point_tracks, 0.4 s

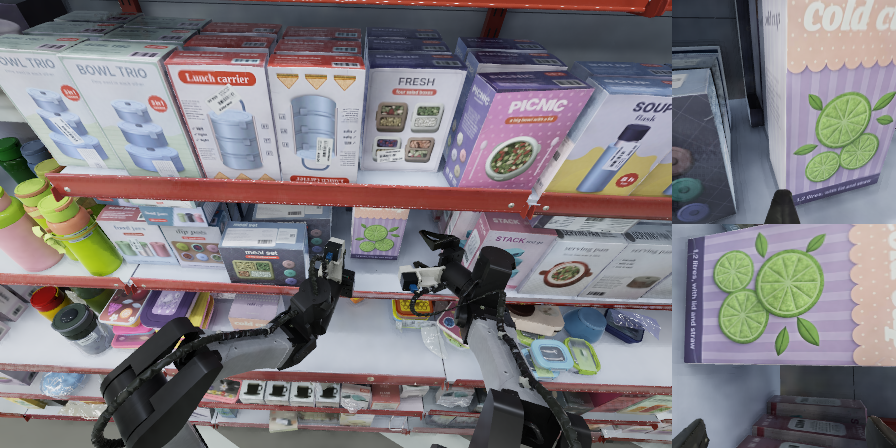R 199 60 732, -47 -47 75, 2 -85 -52, 87. L 16 71 736, 32 -67 66, 95 24 -21, 0. Camera 1005, 2 -70 -72
0: (460.7, 281.2, 0.642)
1: (417.7, 267.7, 0.760)
2: (425.4, 230.4, 0.704)
10: (325.0, 296.6, 0.656)
11: (346.8, 255.4, 0.734)
12: (338.7, 253.1, 0.738)

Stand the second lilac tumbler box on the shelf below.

0: (457.8, 278.9, 0.650)
1: (415.2, 267.4, 0.768)
2: (422.8, 229.4, 0.714)
10: (325.5, 292.0, 0.664)
11: (347.2, 252.3, 0.743)
12: (339.0, 250.0, 0.748)
